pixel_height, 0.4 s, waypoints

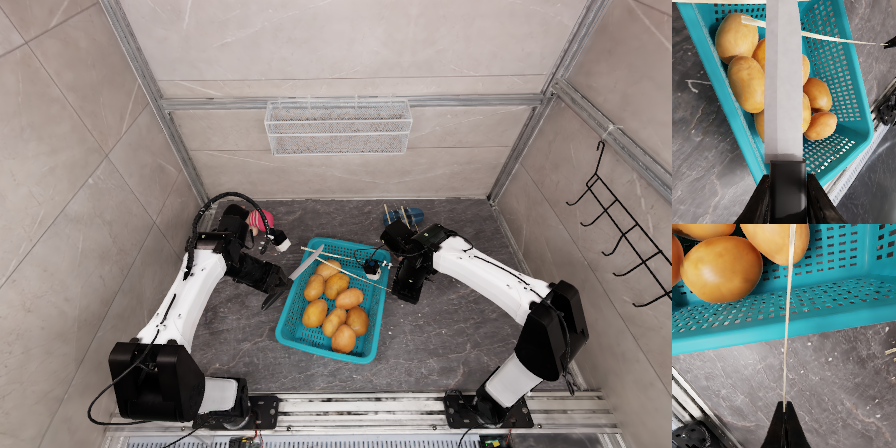R 167 731 382, -7 100 5, 39 -2 92, 1. L -140 678 382, 59 80 11, 72 -46 -52, 24. Camera 883, -1 76 65, 100 1 0

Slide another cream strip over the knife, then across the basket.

R390275148501479498499 L283284205500500500476
